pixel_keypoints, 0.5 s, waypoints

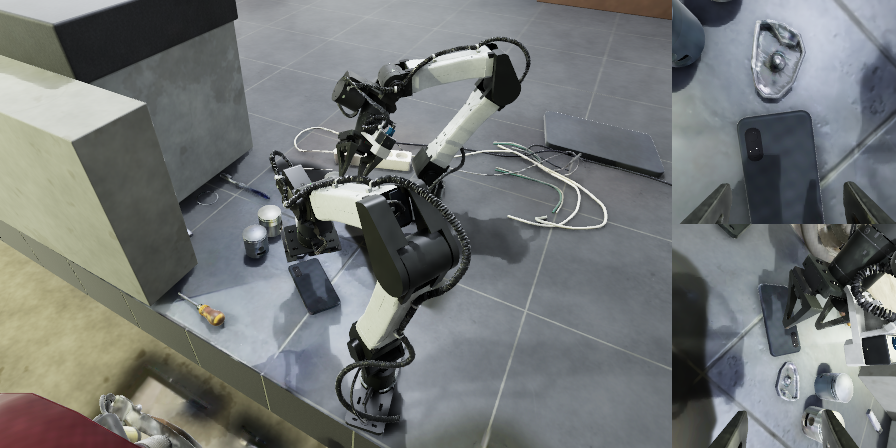R 36 -109 982, -31 95 -10, -82 -32 -48, 45. L -58 61 956, -9 42 90, 96 -21 19, 68. Camera 773, 0 -74 -67

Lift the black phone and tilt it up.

R537365483533445492513434489 L483526462500559463459577453
